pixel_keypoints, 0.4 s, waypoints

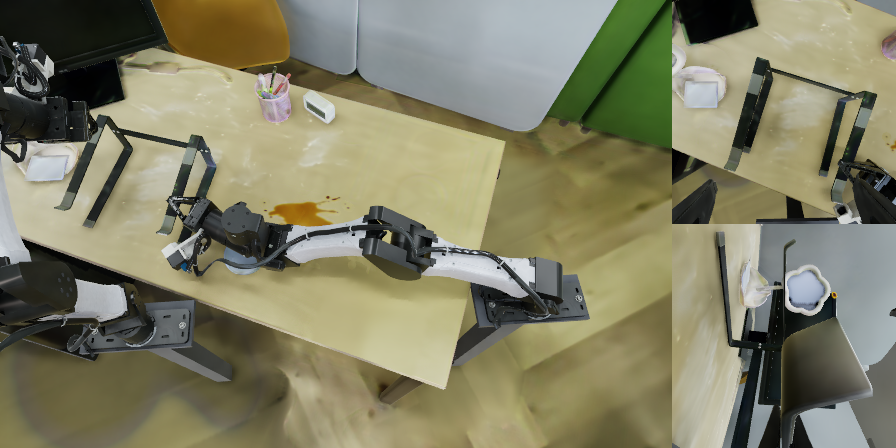R -330 -44 964, -88 -45 16, -5 -26 -97, 4. L -461 -162 801, 1 -6 100, 100 -6 -1, 92. Camera 955, -2 -42 -91

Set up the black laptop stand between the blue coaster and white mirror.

R390507504343469502339465509 L183341500
